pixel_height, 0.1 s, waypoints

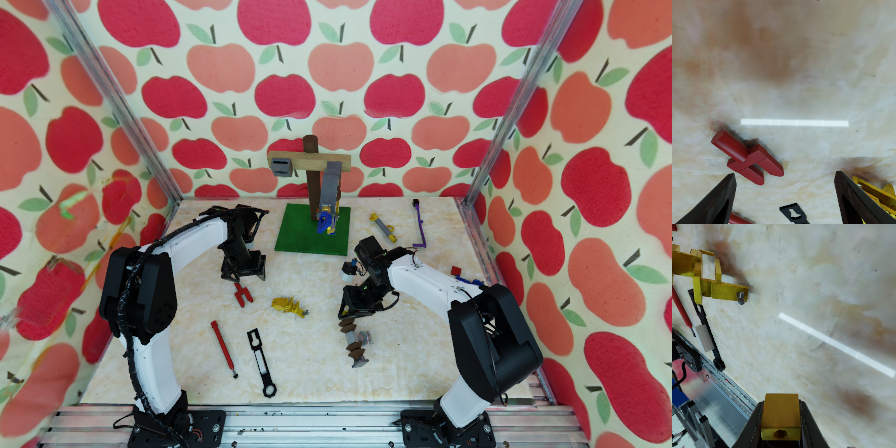R 23 718 294, -52 84 -17, 80 55 22, 24. L -259 741 417, 6 100 -7, 100 -6 7, 75. Camera 798, 0 76 65, 100 0 0

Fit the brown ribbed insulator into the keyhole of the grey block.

R350296130509498537476 L256273092516538500499
